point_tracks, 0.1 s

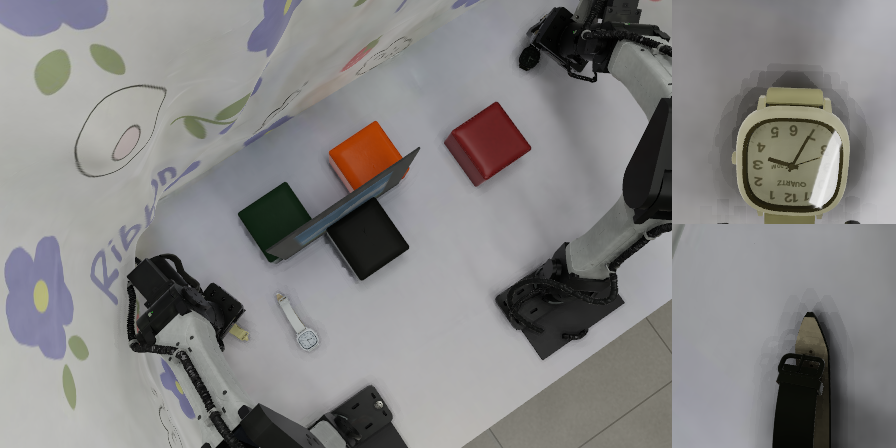R 374 -337 986, -22 -35 91, 83 42 36, 44. L -197 168 937, 5 20 98, 60 -79 13, 45. Camera 977, 0 -11 -99
0: (583.8, 41.6, 0.877)
1: (529.6, 29.0, 0.974)
2: (553.9, 48.0, 0.997)
10: (201.0, 319.1, 0.820)
11: (233.5, 306.1, 0.941)
12: (209.8, 336.6, 0.933)

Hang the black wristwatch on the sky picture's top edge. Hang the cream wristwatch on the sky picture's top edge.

0: (583.8, 41.5, 0.877)
1: (530.5, 29.7, 0.975)
2: (553.0, 47.3, 0.996)
10: (201.0, 319.1, 0.820)
11: (232.6, 307.2, 0.941)
12: (210.7, 335.4, 0.933)
